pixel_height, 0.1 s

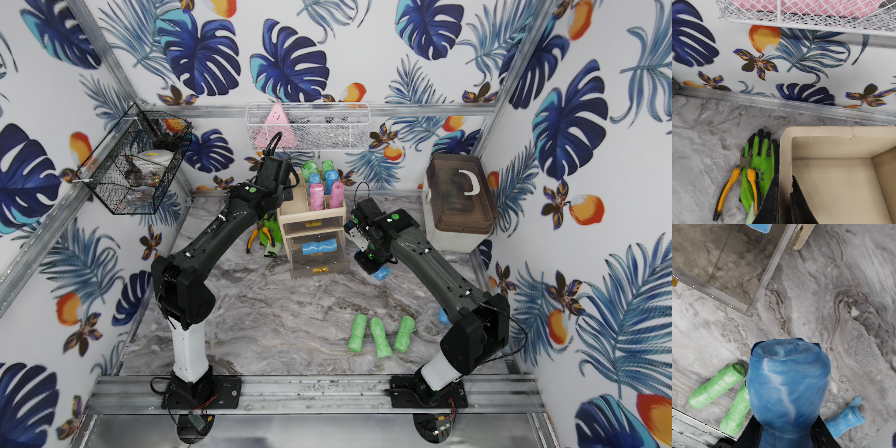R 97 692 410, -5 97 23, 77 -11 63, 27. L -190 612 636, -16 57 81, 98 1 18, 8. Camera 886, 0 78 62, 100 0 0

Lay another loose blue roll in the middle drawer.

R360257220500472493473 L276187274500500500492
